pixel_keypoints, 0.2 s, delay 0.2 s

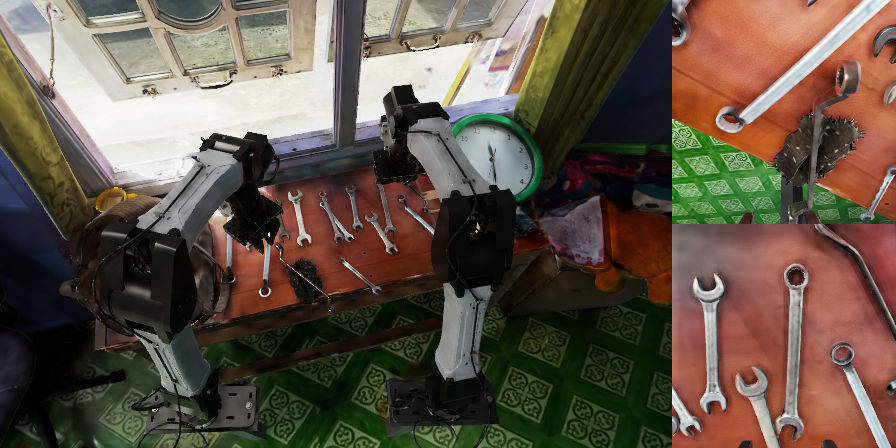R 124 -102 901, -7 29 95, 99 -13 11, 32. L -146 43 816, 12 63 76, 66 -63 42, 23. Camera 848, 1 -52 -86

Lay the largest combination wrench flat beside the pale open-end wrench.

R564402525541441521566437521 L404462460431510468412534465
